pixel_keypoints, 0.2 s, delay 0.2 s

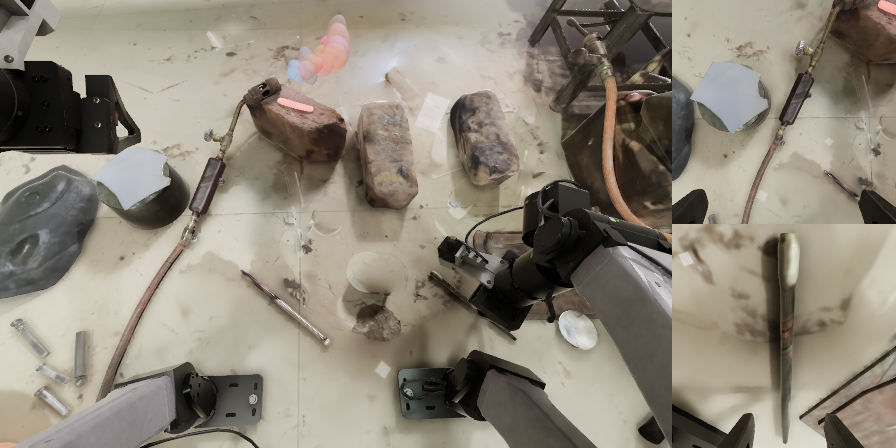R 256 131 501, 3 46 89, 66 -68 33, 44. L -267 -97 315, -4 -6 100, 100 -2 4, 92. Camera 555, 2 -42 -91

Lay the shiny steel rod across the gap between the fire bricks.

R686590495635636502653596499 L122297500
